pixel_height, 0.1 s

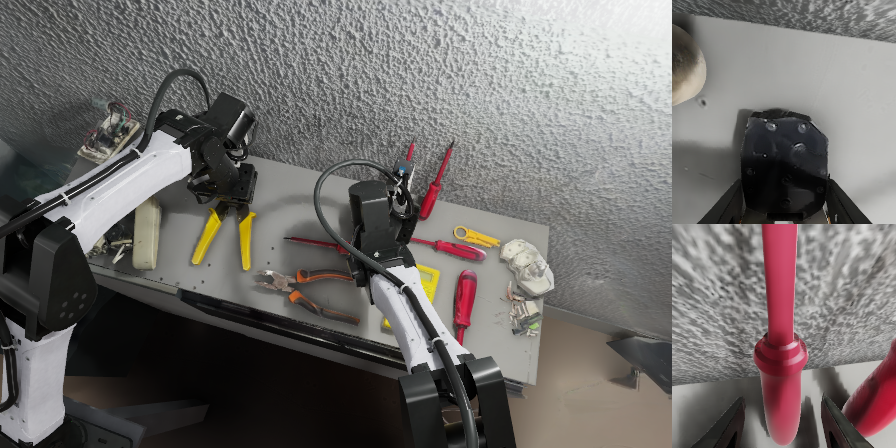R 116 718 327, 34 59 73, 92 -6 -39, 53. L -197 732 347, 3 99 13, 99 -1 -14, 56. Camera 750, 0 93 36, 100 0 0

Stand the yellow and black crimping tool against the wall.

R394207042498498499501 L231189046499499500460
